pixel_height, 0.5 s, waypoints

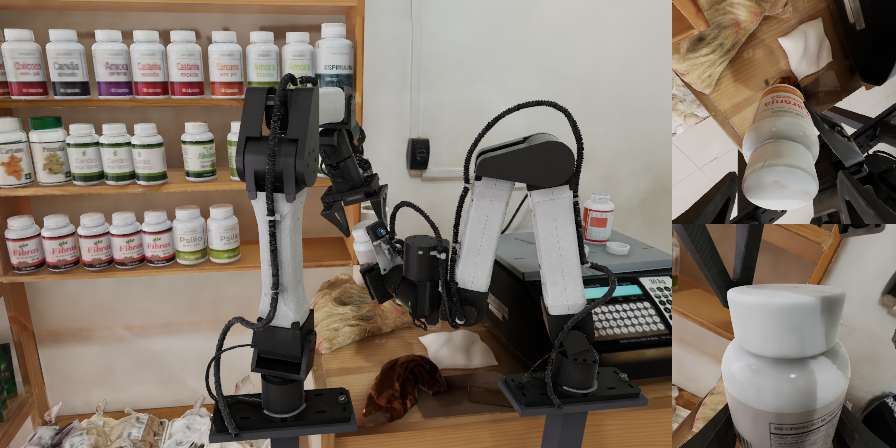R 84 356 883, -33 0 94, 87 -39 30, 62. L 56 284 877, 37 93 7, 89 -33 -33, 74. Camera 604, 0 30 95, 100 0 0

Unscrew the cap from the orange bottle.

R378261246499500500460 L364225321504497501431
